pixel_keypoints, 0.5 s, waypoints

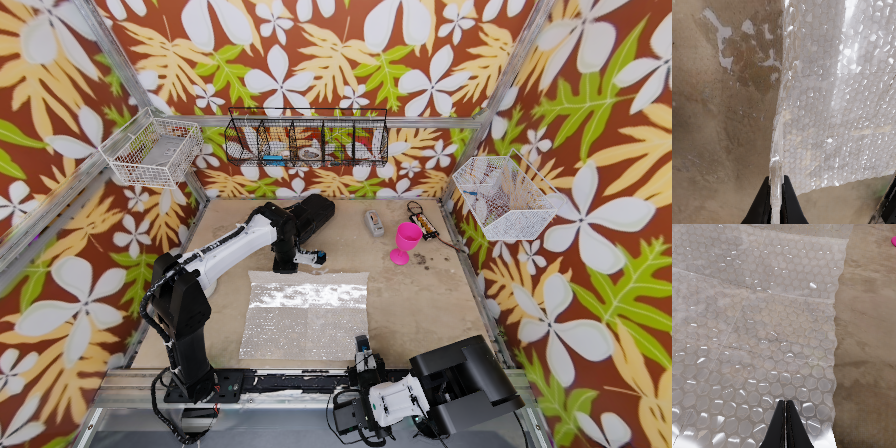R 71 377 699, -14 -31 94, 98 -18 9, 0. L -147 148 731, -3 65 76, 2 76 -65, 8. Camera 796, 0 -63 -78

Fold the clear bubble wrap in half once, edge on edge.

R534743502518689503527686505 L440568358448602386449592378
